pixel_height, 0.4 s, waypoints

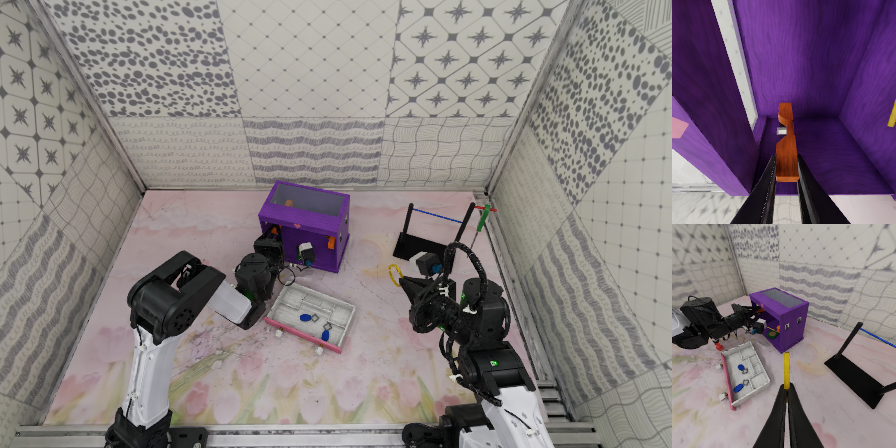R 145 648 372, -54 33 78, 82 -1 57, 4. L -155 759 592, 9 0 100, -1 100 0, 21. Camera 884, 0 78 63, 100 -1 0

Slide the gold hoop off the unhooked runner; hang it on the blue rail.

R405283236499500500496 L271230126500491500479
